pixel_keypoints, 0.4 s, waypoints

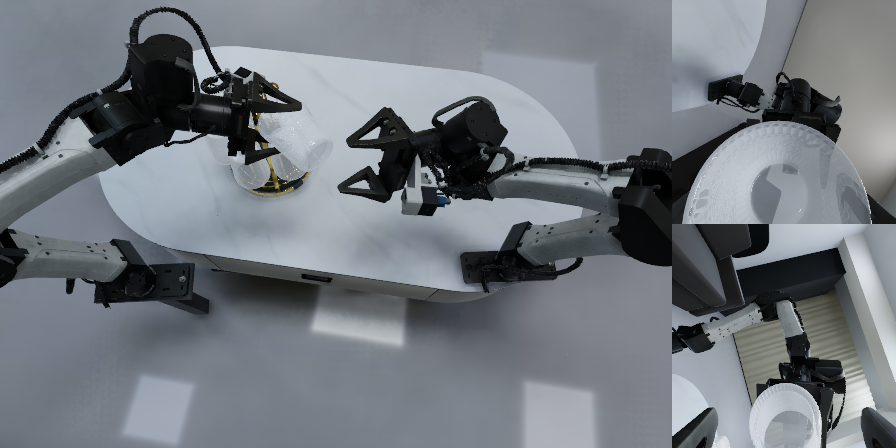R 21 -85 580, -91 26 -33, 12 -58 -80, 93. L -74 -152 612, 96 8 27, 27 -59 -77, 77. Camera 854, -2 -35 -94

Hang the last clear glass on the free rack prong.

R585390493510450494526369483 L369338484455316476448384474
